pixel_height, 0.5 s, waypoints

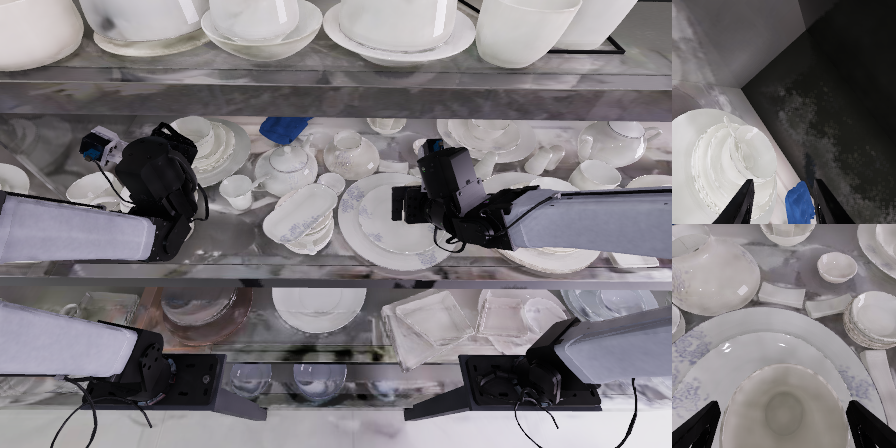R 177 476 410, -7 64 76, 100 1 8, 94. L -320 368 456, -44 2 90, 57 -77 30, 44. Camera 566, 1 81 58, 100 -1 0

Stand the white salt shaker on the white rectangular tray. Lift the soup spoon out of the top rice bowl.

R425207093496504498501 L162130202504501499499
